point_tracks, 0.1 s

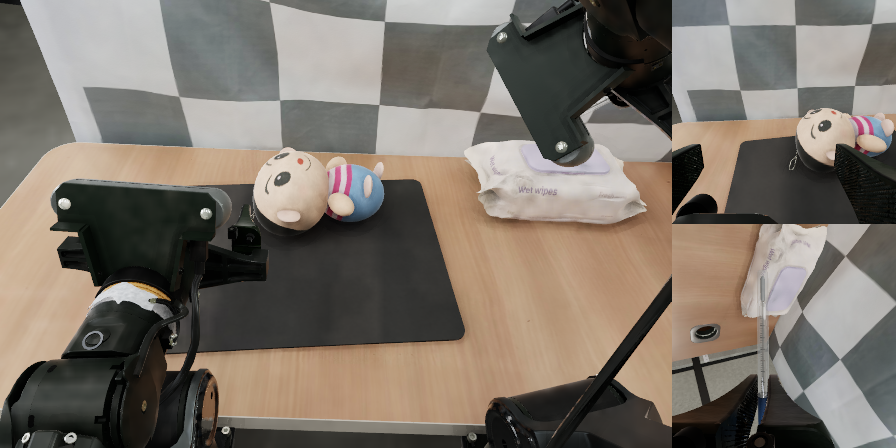R 255 -121 412, 51 5 86, -35 -90 26, 7. L -141 -9 460, 1 -53 85, 100 7 4, 100. Camera 467, 1 -72 -69
0: (637.7, 25.9, 0.309)
1: (640.8, 96.3, 0.409)
2: (624.9, 70.2, 0.416)
10: (146.4, 296.7, 0.358)
11: (251.9, 219.0, 0.462)
12: (126.0, 210.2, 0.458)

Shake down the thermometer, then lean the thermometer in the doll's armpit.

0: (606.3, 54.5, 0.348)
1: (619.0, 121.3, 0.444)
2: (608.0, 104.2, 0.451)
10: (146.3, 296.6, 0.358)
11: (251.9, 218.9, 0.462)
12: (125.9, 210.1, 0.458)
